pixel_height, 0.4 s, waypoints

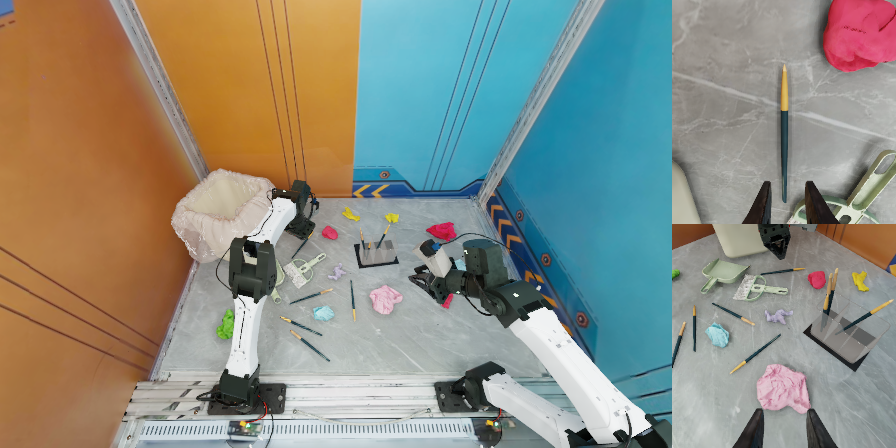R 206 638 363, -63 59 50, 63 1 78, 29. L -130 793 618, 3 97 23, 86 9 -50, 23. Camera 867, 0 76 65, 100 1 0

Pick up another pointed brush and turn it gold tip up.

R416275229500500500501 L300240054493499502501
